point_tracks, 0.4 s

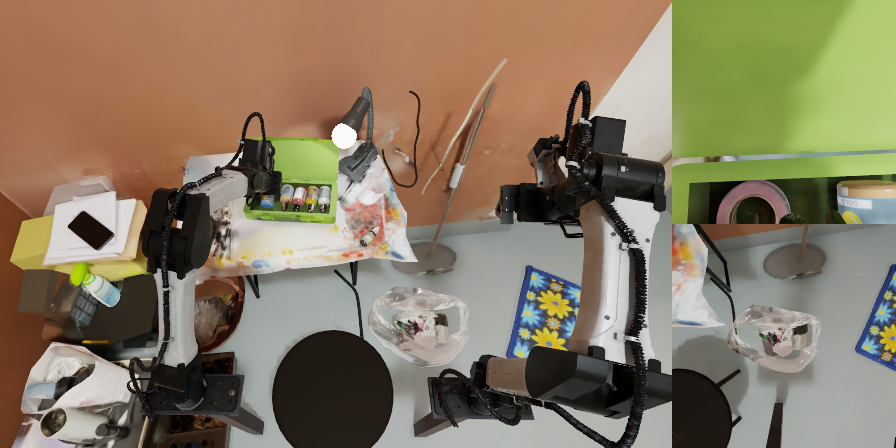R 359 -24 673, 3 12 99, 100 4 -4, 94. L -195 -121 1060, 8 -8 99, 99 7 -7, 30. Camera 855, -2 -57 -82
0: (563.6, 199.5, 0.554)
1: (494.8, 210.1, 0.675)
2: (556.1, 212.3, 0.671)
10: (258.6, 181.7, 0.940)
11: (278.7, 183.8, 1.058)
12: (262.4, 182.8, 1.061)

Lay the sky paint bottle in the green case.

0: (563.6, 199.6, 0.554)
1: (494.8, 210.1, 0.675)
2: (556.1, 212.4, 0.671)
10: (259.9, 181.7, 0.940)
11: (277.0, 182.1, 1.058)
12: (265.3, 181.6, 1.060)
